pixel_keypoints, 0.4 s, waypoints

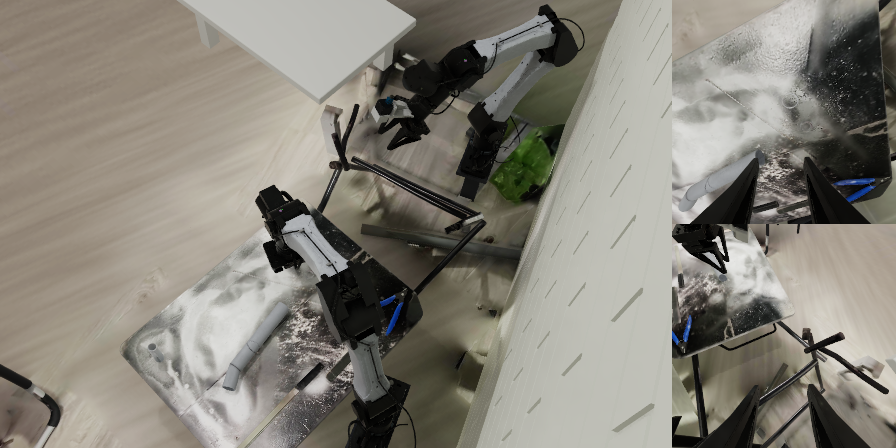R 123 -205 1633, -64 59 49, -38 -80 46, 49. L -106 88 1575, -6 41 91, 92 -33 20, 48. Camera 1506, 0 -50 -87

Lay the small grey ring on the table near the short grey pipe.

R586321500558390499544354501 L471520531485550525460564526
